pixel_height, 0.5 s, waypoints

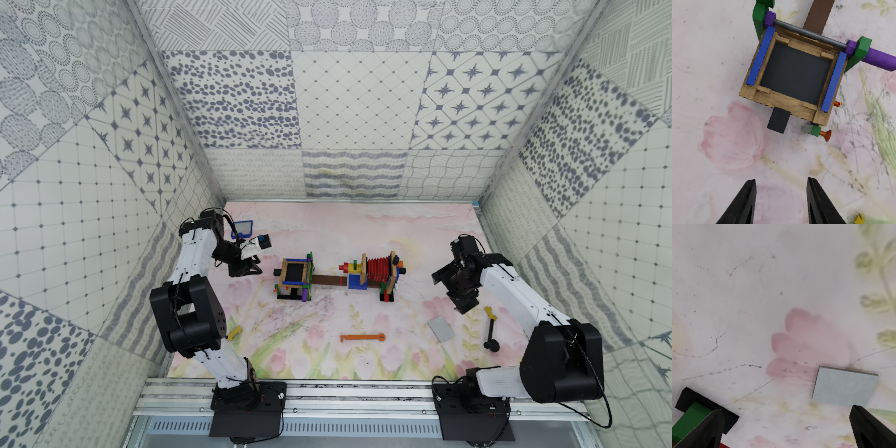R 350 809 360, -3 99 14, 50 14 -85, 86. L -249 755 430, 48 86 13, 30 -2 -95, 37. Camera 906, 0 78 62, 100 0 0

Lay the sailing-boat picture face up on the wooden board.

R453320073470510524501 L257266151500500500501
